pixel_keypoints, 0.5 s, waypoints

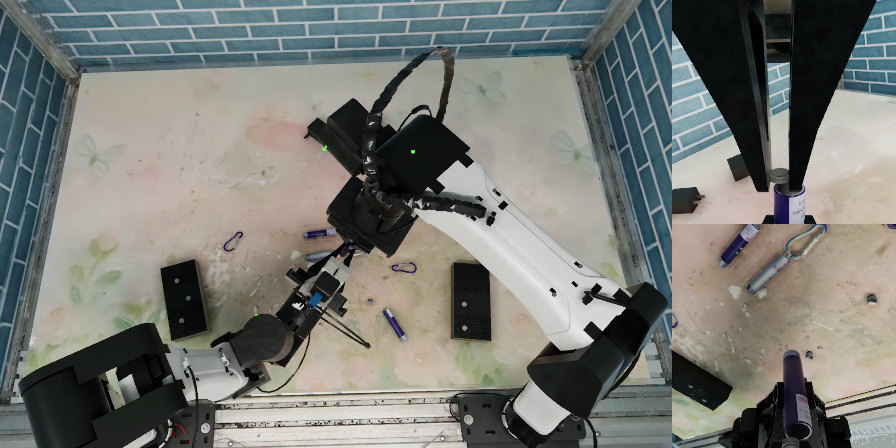R 25 21 655, -25 39 89, 81 58 -3, 7. L 16 40 690, 59 -78 21, 80 60 -1, 12. Camera 828, -2 -34 -94

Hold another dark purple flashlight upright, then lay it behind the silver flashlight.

R545471506513517505523529505 L463635500516545500505534500
